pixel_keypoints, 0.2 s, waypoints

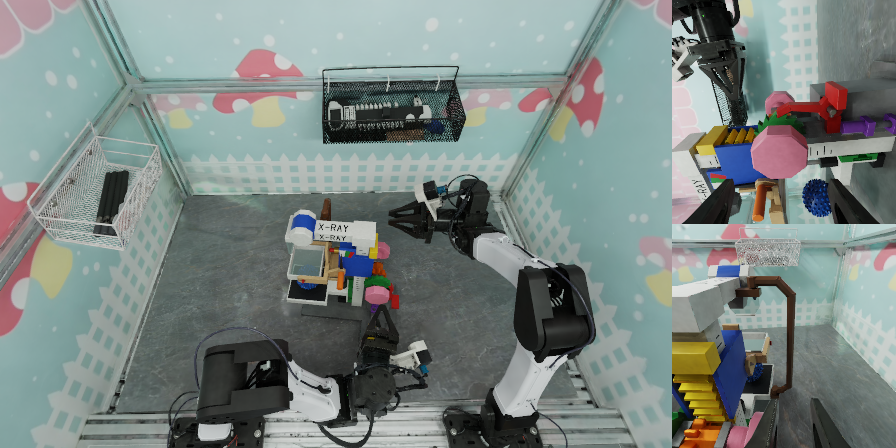R 141 -15 827, -99 -5 12, 11 -77 63, 25. L 96 210 762, 14 -75 65, -12 63 76, 71. Camera 892, 0 -63 -77

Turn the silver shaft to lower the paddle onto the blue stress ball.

R608494500557500503557483497 L538721500536652502544625495
